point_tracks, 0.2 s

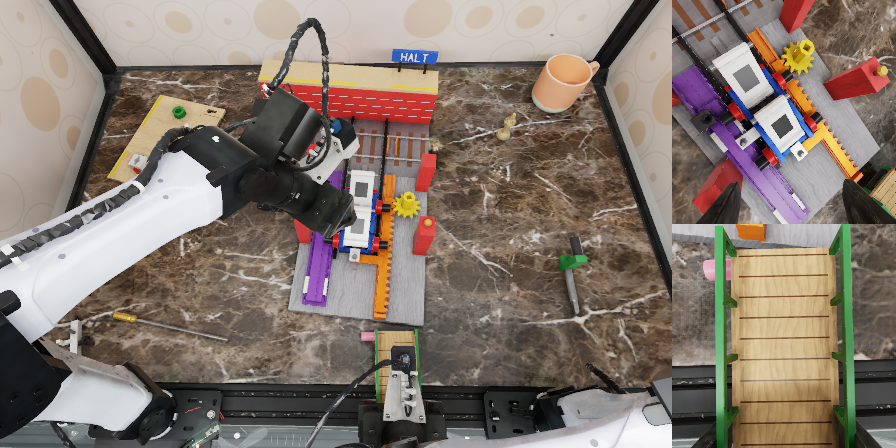R 92 272 593, 8 2 100, 100 0 -8, 66. L -6 -26 623, 48 19 85, 71 49 -51, 68. Camera 702, -3 -43 -90
0: (406.7, 453.0, 0.473)
1: (369.3, 407.3, 0.596)
2: (428.4, 409.3, 0.589)
10: (286.7, 186.5, 0.520)
11: (353.0, 221.3, 0.600)
12: (312.8, 194.6, 0.645)

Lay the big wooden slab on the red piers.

0: (405.6, 447.8, 0.456)
1: (380.9, 402.7, 0.577)
2: (413.3, 404.0, 0.574)
10: (281.5, 177.7, 0.523)
11: (346.2, 212.0, 0.608)
12: (303.0, 188.9, 0.650)
